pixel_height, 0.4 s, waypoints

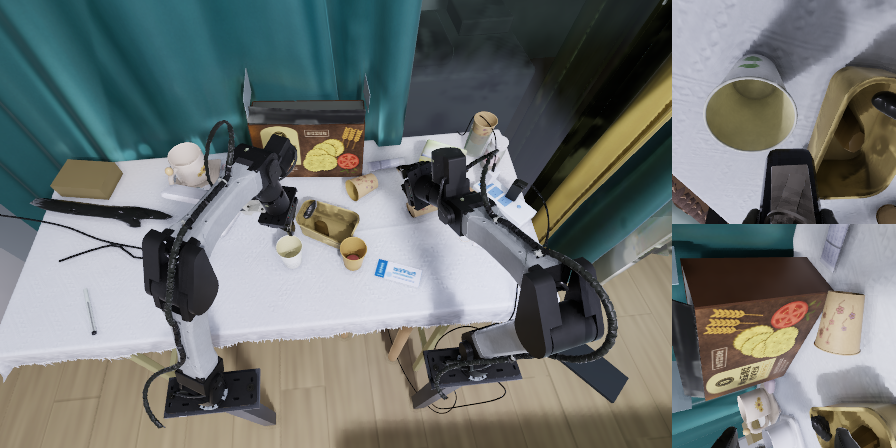R 151 699 577, -40 52 76, 28 85 -44, 47. L -132 745 476, 16 99 7, 24 -10 96, 30. Camera 914, -2 84 53, 100 2 0

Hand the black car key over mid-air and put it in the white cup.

R403177215501501500501 L286231163489501501494
